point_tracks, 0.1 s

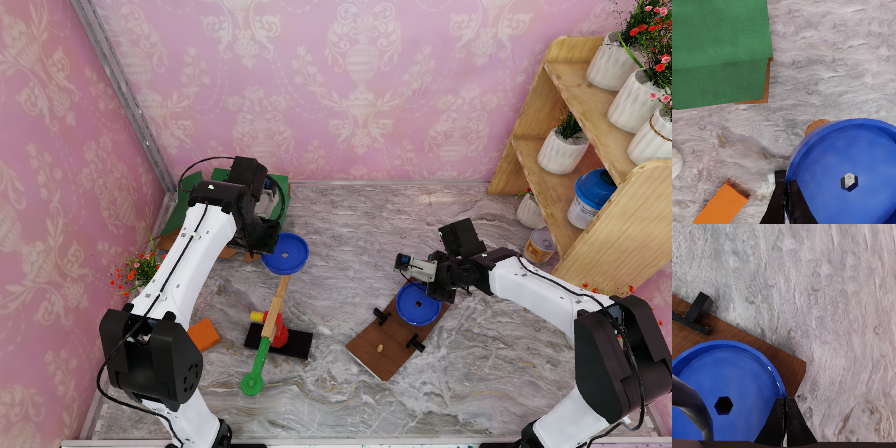R 201 134 922, -35 25 90, 26 -90 35, 4. L -155 46 842, 8 34 94, 97 19 -15, 4. Camera 891, 0 -62 -78
0: (454.6, 274.7, 0.814)
1: (421.7, 286.7, 0.918)
2: (423.6, 277.0, 0.926)
10: (245.9, 226.9, 0.730)
11: (268.0, 246.6, 0.841)
12: (257.2, 244.4, 0.844)

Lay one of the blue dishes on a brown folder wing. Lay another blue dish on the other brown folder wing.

0: (454.1, 274.0, 0.817)
1: (421.3, 285.0, 0.922)
2: (422.9, 276.8, 0.929)
10: (245.8, 226.8, 0.730)
11: (267.0, 246.4, 0.841)
12: (258.1, 244.5, 0.844)
